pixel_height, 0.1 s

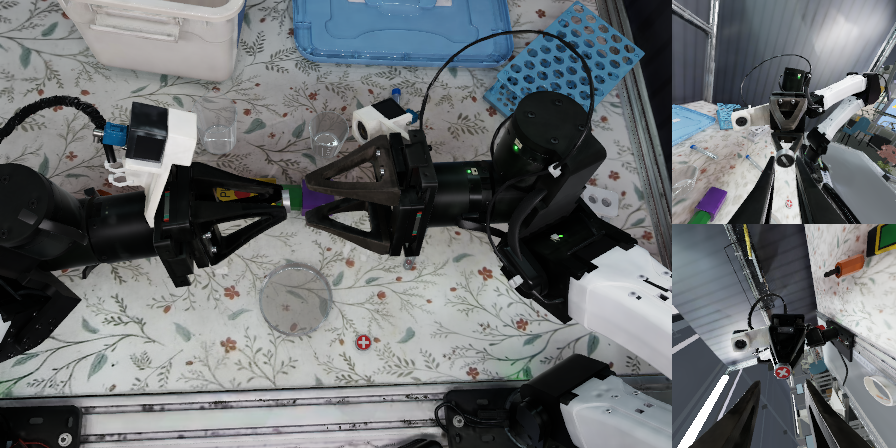R 38 449 188, -100 5 -8, 7 95 -31, 45. L -6 453 183, 98 -12 16, 11 -32 -94, 20. Camera 694, 11 93 35, 99 -11 0

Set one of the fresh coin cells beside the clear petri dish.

R310198246500502499499 L270204241500500500480
